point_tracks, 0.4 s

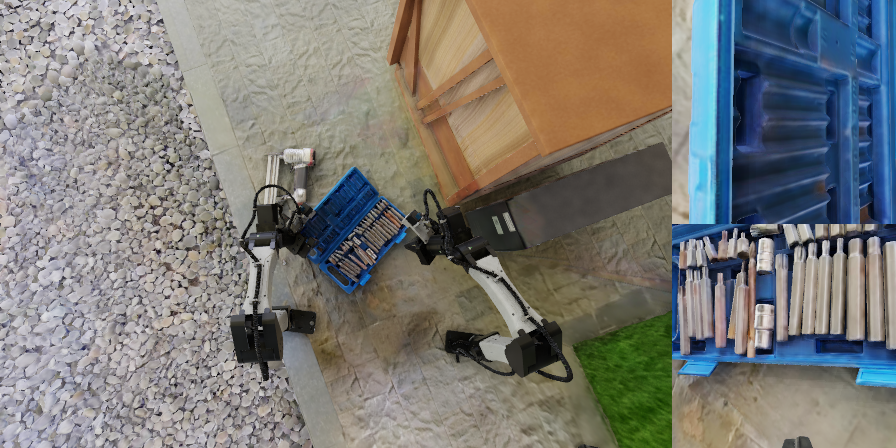R 217 66 1061, -61 7 79, 60 -60 52, 0. L -96 30 1114, 51 -8 86, 72 59 -37, 93. Camera 1192, 0 -14 -99
0: (442.5, 245.1, 0.967)
1: (406.7, 248.1, 1.056)
2: (410.1, 243.8, 1.067)
10: (281.0, 238.0, 1.012)
11: (318.1, 244.5, 1.094)
12: (293.2, 222.9, 1.135)

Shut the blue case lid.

10: (289.5, 243.0, 0.979)
11: (327.7, 249.4, 1.059)
12: (301.6, 227.7, 1.104)
